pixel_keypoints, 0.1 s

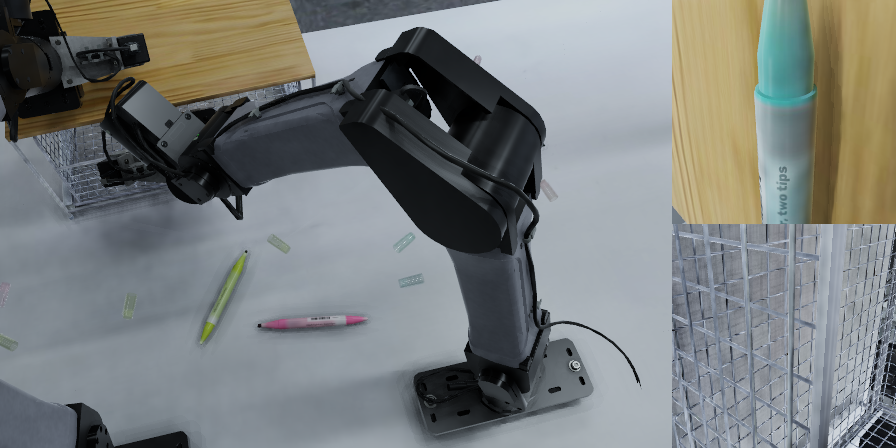R -176 -107 760, -18 -31 93, -19 -92 -34, 39. L -330 -189 689, -19 -28 94, 17 94 31, 12. Camera 703, 0 -50 -87

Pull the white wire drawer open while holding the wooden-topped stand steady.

R363407500372409499360348501 L194273506228286503224261510
